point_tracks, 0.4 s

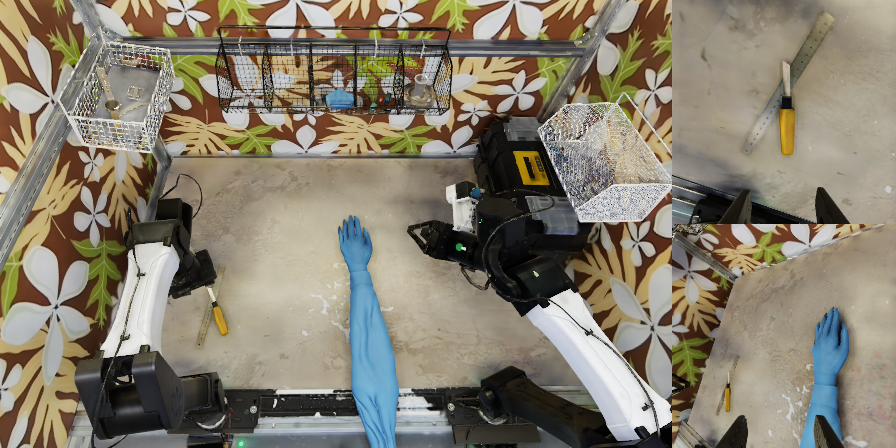R 166 16 770, -59 -25 77, 76 15 63, 38. L -303 135 843, -6 46 88, 90 -36 25, 39. Camera 943, 1 -54 -84
0: (470.9, 249.8, 0.677)
1: (409.9, 229.8, 0.751)
2: (428.1, 233.9, 0.788)
10: (181.8, 265.7, 0.737)
11: (210.9, 280.6, 0.850)
12: (184.1, 291.3, 0.835)

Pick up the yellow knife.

0: (470.9, 249.8, 0.677)
1: (409.8, 229.7, 0.751)
2: (428.3, 233.9, 0.788)
10: (184.2, 276.4, 0.775)
11: (212.9, 292.4, 0.885)
12: (187.0, 303.6, 0.869)
